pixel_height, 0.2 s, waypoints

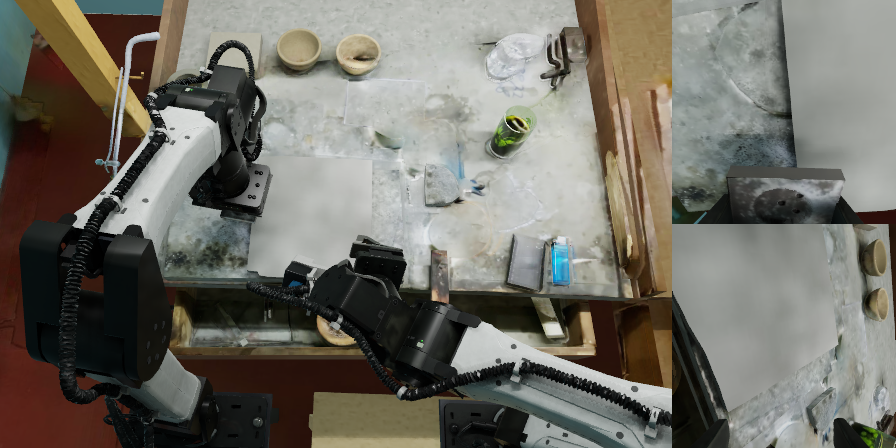R 29 677 199, -17 69 70, 23 -67 71, 59. L -151 708 294, -1 100 -3, 98 0 -19, 55. Camera 804, 0 94 35, 100 0 0

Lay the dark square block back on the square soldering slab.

R392226146479540511506 L253201112503499497479
